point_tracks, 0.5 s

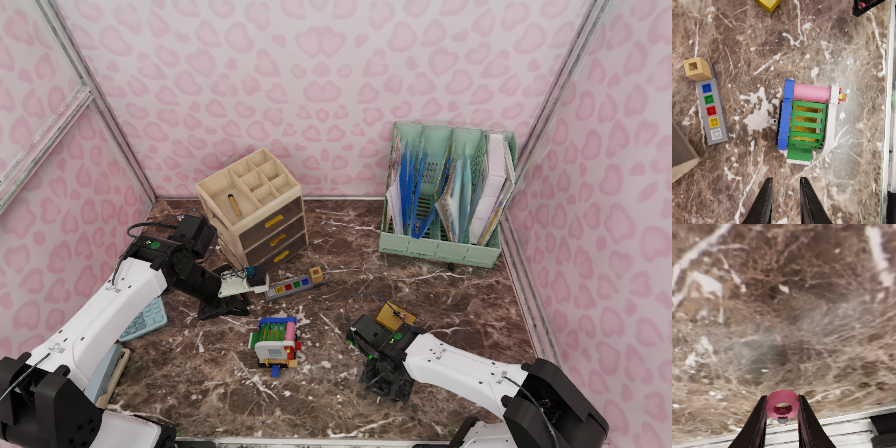R 101 363 818, -5 64 77, 91 35 -23, 25. L -193 174 781, 52 53 67, 8 76 -65, 21. Camera 912, -1 -63 -77
0: (391.2, 371.1, 0.726)
1: (372.5, 384.8, 0.823)
2: (391.9, 394.1, 0.812)
10: (200.1, 283.0, 0.700)
11: (243.0, 316.0, 0.767)
12: (244.6, 298.2, 0.794)

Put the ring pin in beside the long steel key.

0: (396.9, 344.6, 0.713)
1: (369.6, 359.8, 0.806)
2: (381.3, 368.8, 0.801)
10: (207.7, 294.9, 0.690)
11: (261.9, 315.0, 0.756)
12: (258.5, 297.8, 0.783)
